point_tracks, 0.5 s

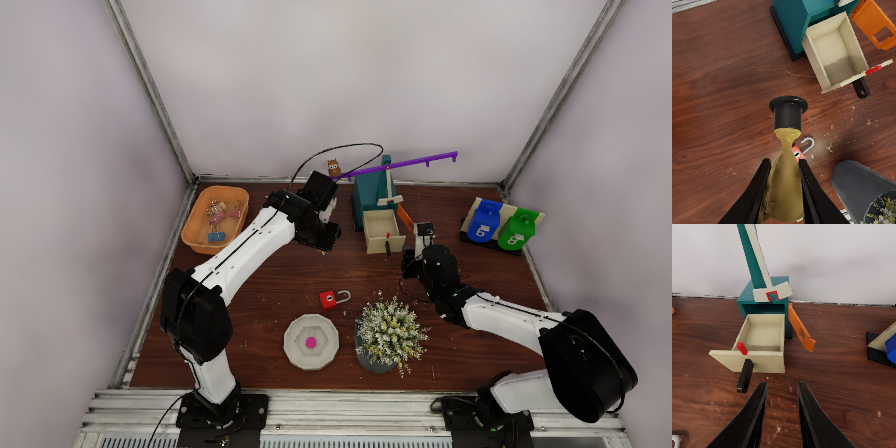R 204 66 922, -14 -44 89, 99 -8 11, 29. L -35 41 860, 19 28 94, 93 26 -26, 28. Camera 894, 2 -62 -79
0: (428.6, 273.6, 0.815)
1: (402.9, 249.3, 0.919)
2: (420.4, 247.7, 0.924)
10: (309.9, 227.6, 0.747)
11: (331.1, 242.9, 0.854)
12: (313.4, 237.8, 0.866)

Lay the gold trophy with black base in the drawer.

0: (428.6, 273.7, 0.815)
1: (402.8, 249.3, 0.919)
2: (420.6, 247.7, 0.924)
10: (335.0, 227.2, 0.767)
11: (357.0, 231.1, 0.875)
12: (340.9, 231.2, 0.888)
